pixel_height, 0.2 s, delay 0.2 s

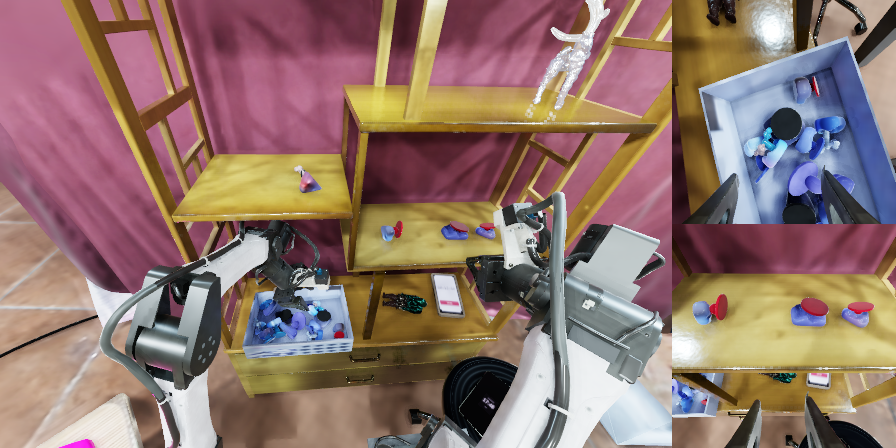R 273 342 326, -7 47 88, 100 -2 9, 29. L -58 605 429, 54 84 1, -16 11 -98, 57. Camera 724, 2 63 78, 100 -3 0

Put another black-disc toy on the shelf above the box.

R480263379499500501501 L308301110497502500501
